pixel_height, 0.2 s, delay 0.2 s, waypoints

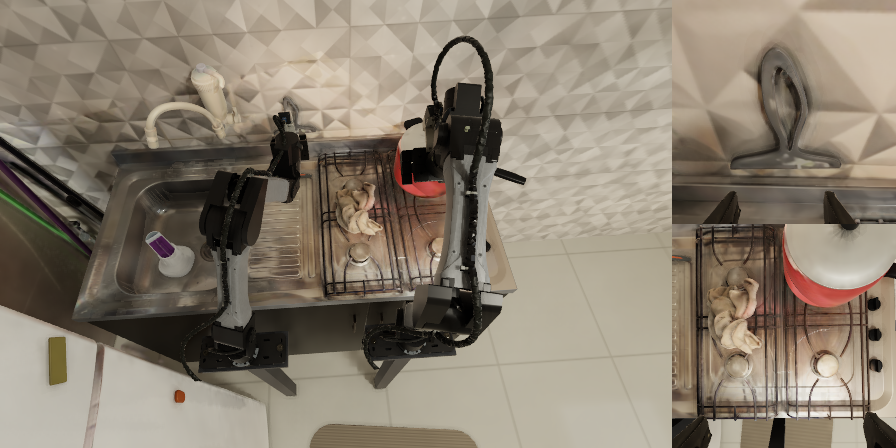R 179 600 472, -5 89 45, 100 2 7, 93. L -148 767 752, -7 22 97, 100 -1 7, 52. Camera 945, -2 86 50, 100 2 0

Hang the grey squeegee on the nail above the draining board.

done
